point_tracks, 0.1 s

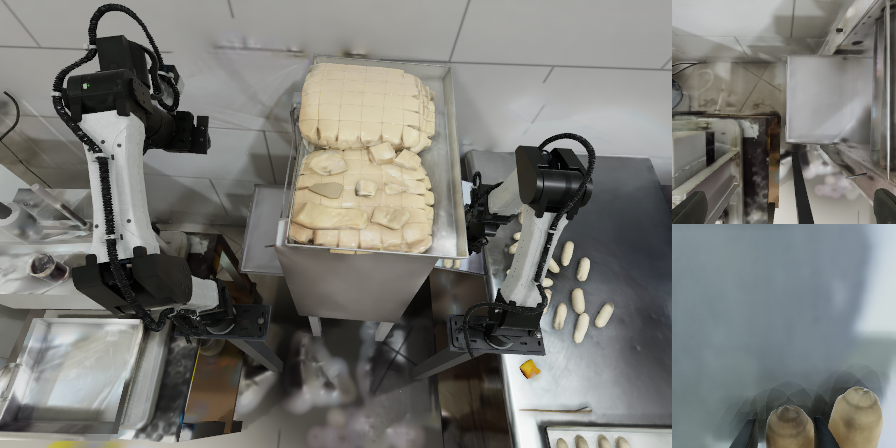R 336 69 1098, -28 41 87, 91 41 10, 30. L -298 -159 714, 0 1 100, 100 4 0, 94. Camera 1047, 0 -46 -89
0: (473.3, 231.5, 0.993)
1: (441.6, 244.0, 1.095)
2: (456.4, 250.7, 1.100)
10: (150.7, 123.9, 0.594)
11: (211.4, 142.7, 0.714)
12: (152.5, 140.3, 0.714)

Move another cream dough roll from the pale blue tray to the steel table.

0: (472.5, 235.6, 0.981)
1: (441.2, 248.4, 1.083)
2: (456.4, 255.1, 1.087)
10: (150.7, 124.0, 0.594)
11: (211.4, 142.6, 0.713)
12: (152.5, 140.3, 0.714)
